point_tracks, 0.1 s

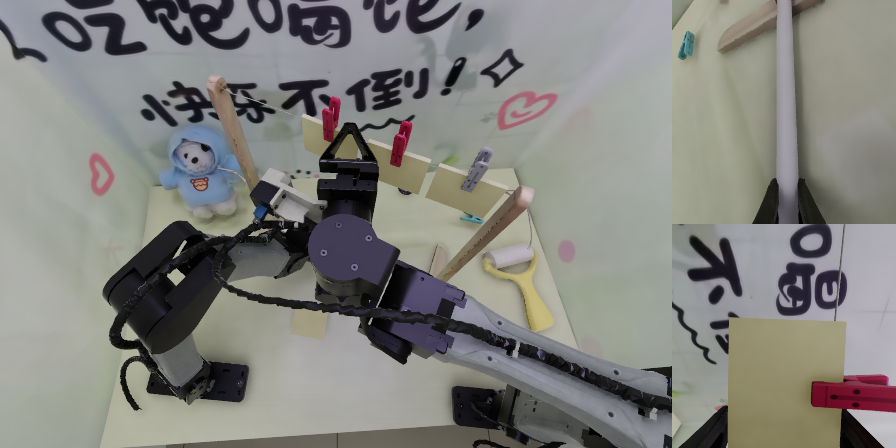R 18 -94 413, 6 -91 42, -2 -42 -91, 73. L 54 83 766, 76 22 61, -35 93 10, 14. Camera 754, 0 -41 -91
0: (345.2, 237.0, 0.363)
1: (349.1, 171.9, 0.455)
2: (350.2, 126.5, 0.371)
10: (318.8, 250.3, 0.693)
11: (356.0, 265.1, 0.768)
12: (360.9, 252.1, 0.765)

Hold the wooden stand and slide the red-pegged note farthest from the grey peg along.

0: (339.7, 235.9, 0.364)
1: (341.9, 167.2, 0.448)
2: (341.1, 131.1, 0.381)
10: (317.7, 252.8, 0.696)
11: (355.2, 265.7, 0.771)
12: (358.1, 258.0, 0.770)
